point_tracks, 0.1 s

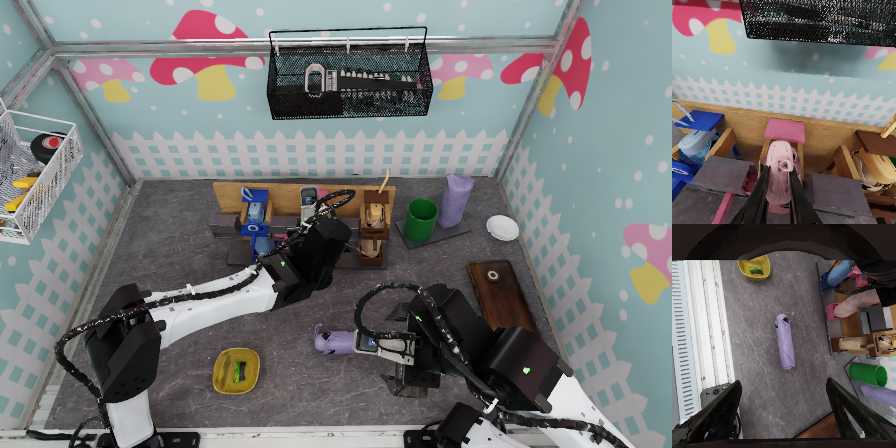R 92 209 660, -49 20 85, 13 -94 30, 91. L -48 -19 832, -7 -60 80, 99 -11 1, 18. Camera 882, 0 -61 -79
0: (441.2, 352.6, 0.559)
1: (387.2, 382.3, 0.643)
2: (393.0, 314.0, 0.677)
10: (315.4, 252.4, 0.736)
11: (322.5, 214.4, 0.832)
12: (304.9, 216.3, 0.832)

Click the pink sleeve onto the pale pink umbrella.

0: (441.2, 352.5, 0.559)
1: (387.3, 382.3, 0.643)
2: (393.0, 314.0, 0.677)
10: (315.5, 258.0, 0.753)
11: (318.8, 220.2, 0.849)
12: (309.7, 221.0, 0.848)
